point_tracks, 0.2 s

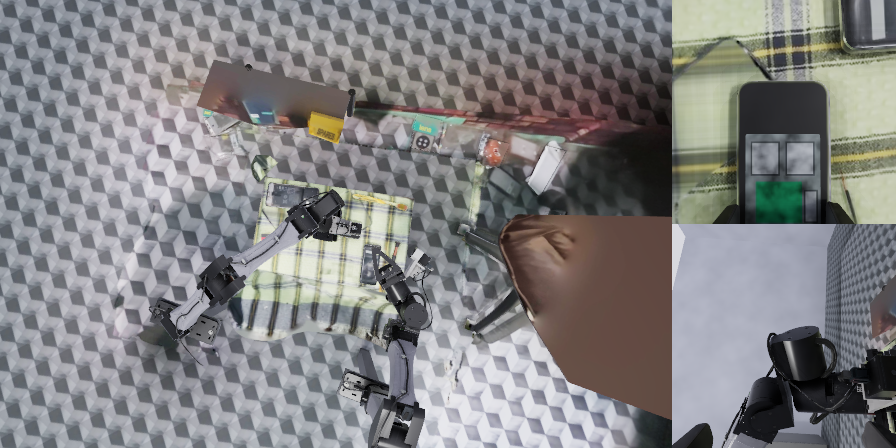R 106 73 1102, -48 -88 4, 6 2 100, 83. L 6 9 1305, 44 14 89, -19 98 -6, 47. Camera 1331, 0 -5 -100
0: (398.9, 292.5, 1.097)
1: (377.3, 253.0, 1.051)
2: (375.8, 251.1, 1.154)
10: (319.4, 221.4, 1.199)
11: (335.9, 237.5, 1.304)
12: (340.0, 216.5, 1.307)

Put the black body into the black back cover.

0: (396.4, 290.0, 1.102)
1: (374.8, 250.7, 1.056)
2: (373.6, 248.9, 1.159)
10: (319.1, 220.5, 1.164)
11: (336.1, 236.7, 1.269)
12: (339.9, 216.5, 1.273)
